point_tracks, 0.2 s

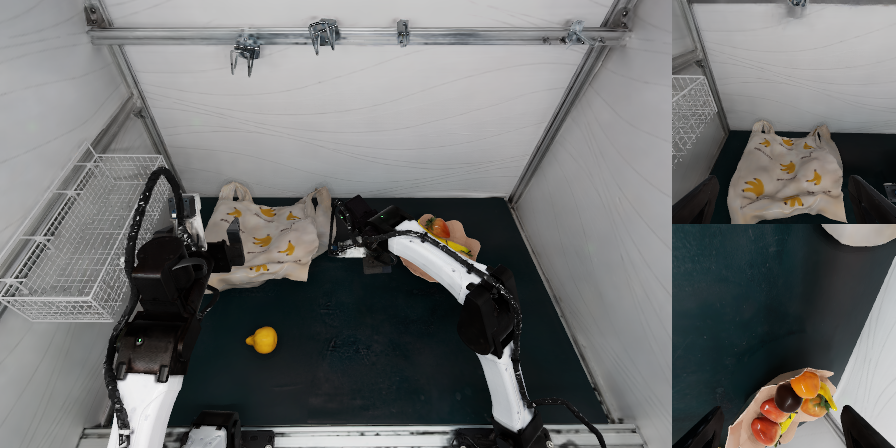R 106 70 934, 12 20 97, -6 -98 21, 83. L -230 3 647, -2 -64 77, 100 -1 2, 93. Camera 902, 1 -65 -76
0: (375.3, 243.5, 0.818)
1: (377.8, 269.9, 0.923)
2: (374.4, 231.3, 0.945)
10: (190.6, 274.4, 0.554)
11: (241.3, 225.0, 0.648)
12: (178.8, 225.7, 0.646)

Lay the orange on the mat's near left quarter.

0: (397.8, 228.4, 0.844)
1: (401.6, 257.2, 0.945)
2: (395.2, 220.6, 0.972)
10: (190.6, 274.4, 0.554)
11: (241.3, 225.1, 0.648)
12: (178.8, 225.8, 0.646)
